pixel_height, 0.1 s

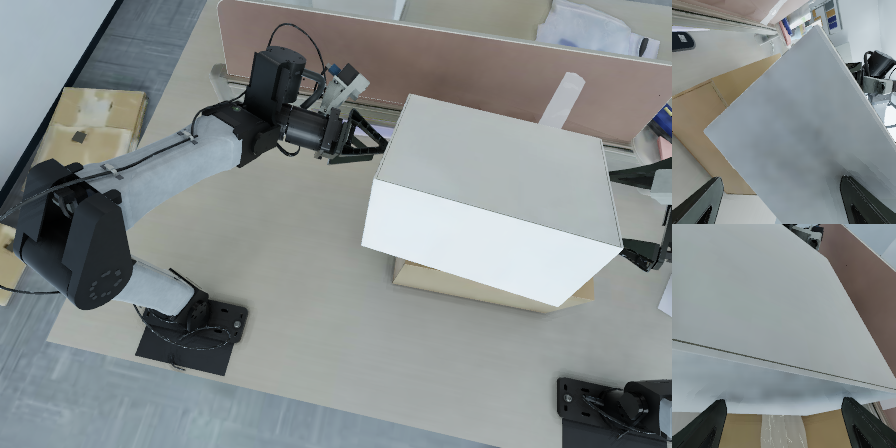R 364 457 201, -78 48 41, 34 -22 91, 89. L 60 514 327, 95 26 -18, 16 -90 -40, 89. Camera 749, 0 93 36, 100 0 0

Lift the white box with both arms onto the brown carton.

R624201307504486515501 L408167239489516499501
